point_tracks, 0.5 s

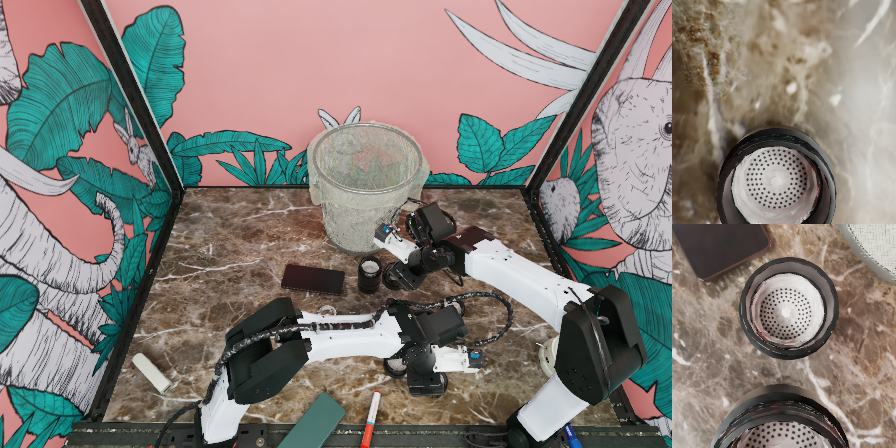R 143 112 881, -37 31 88, 62 -62 48, 52. L 203 323 802, 38 62 68, -7 76 -65, 70. Camera 890, 0 -64 -77
0: (426.9, 260.1, 0.776)
1: (388.6, 282.3, 0.864)
2: (405.4, 261.5, 0.899)
10: (418.0, 353.7, 0.720)
11: (433.2, 397.8, 0.773)
12: (429.1, 354.6, 0.831)

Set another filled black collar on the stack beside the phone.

0: (411.7, 257.2, 0.774)
1: (379.4, 263.9, 0.879)
2: (389.4, 257.5, 0.891)
10: (418.7, 362.7, 0.704)
11: (441.6, 397.4, 0.767)
12: (423.5, 354.8, 0.824)
